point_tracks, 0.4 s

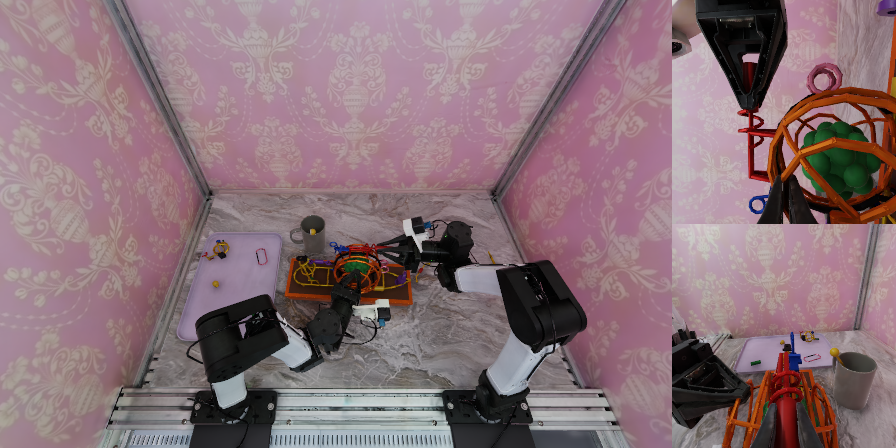R 122 65 798, -100 -5 4, 6 -74 67, 15. L 51 133 794, 38 -75 53, 1 58 81, 5. Camera 882, 0 -63 -78
0: (428.8, 251.3, 0.794)
1: (382.8, 254.2, 0.787)
2: (382.3, 243.7, 0.810)
10: (338.3, 317.4, 0.729)
11: (355.5, 277.2, 0.804)
12: (355.9, 273.0, 0.783)

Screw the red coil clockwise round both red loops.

0: (427.7, 250.7, 0.794)
1: (381.8, 248.3, 0.789)
2: (381.0, 248.6, 0.809)
10: (338.3, 317.5, 0.730)
11: (355.5, 276.9, 0.802)
12: (355.9, 273.4, 0.786)
